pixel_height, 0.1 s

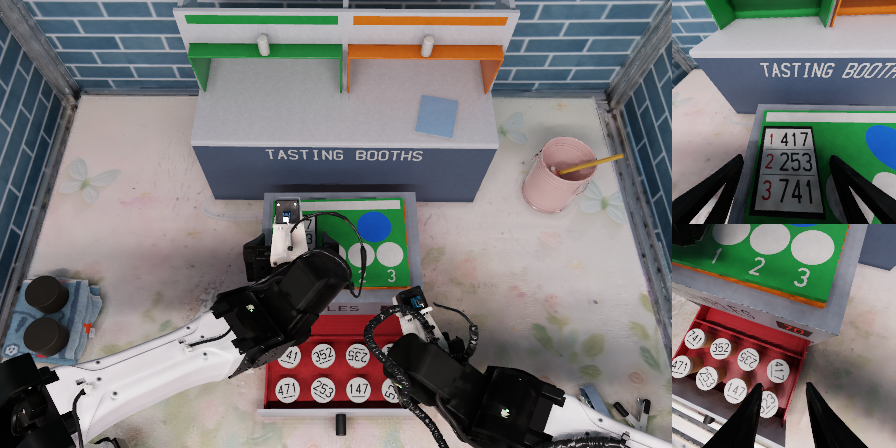R 98 751 178, -24 80 55, 93 4 35, 45. L -69 714 336, -4 50 86, 100 1 3, 89. Camera 867, -1 89 45, 100 1 0

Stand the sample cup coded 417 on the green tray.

R405353106507505500501 L294236167502500497501
